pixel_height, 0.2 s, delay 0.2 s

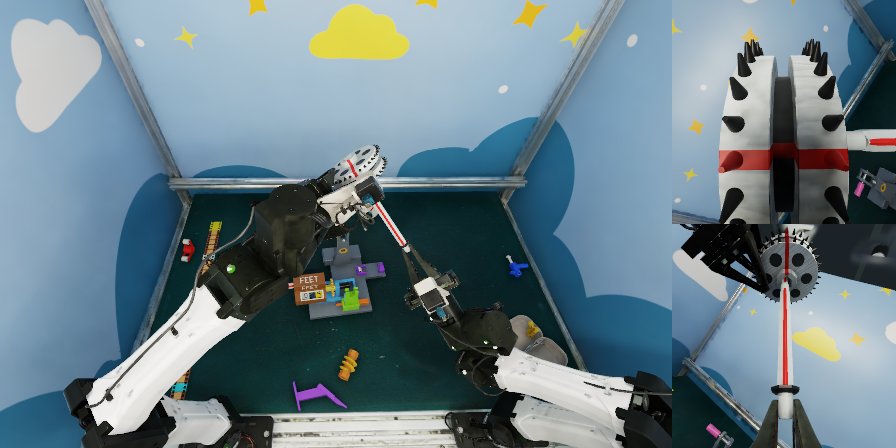R 147 534 362, -52 -47 71, 82 -50 27, 12. L 7 407 421, 36 10 93, 57 77 -30, 33. Camera 906, 1 78 63, 100 -2 0

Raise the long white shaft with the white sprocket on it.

R409253372500500500488 L339189485500500500467
